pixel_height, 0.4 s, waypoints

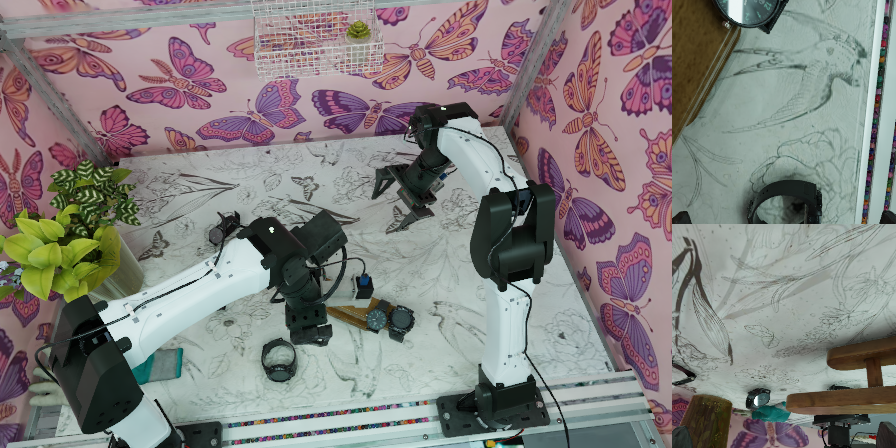R 97 719 488, -51 84 -19, 53 13 -84, 89. L -45 713 248, 24 96 -13, 11 -16 -98, 84. Camera 865, -2 84 54, 100 2 0

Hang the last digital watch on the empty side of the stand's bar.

R389212145499501500501 L303331151515434526505
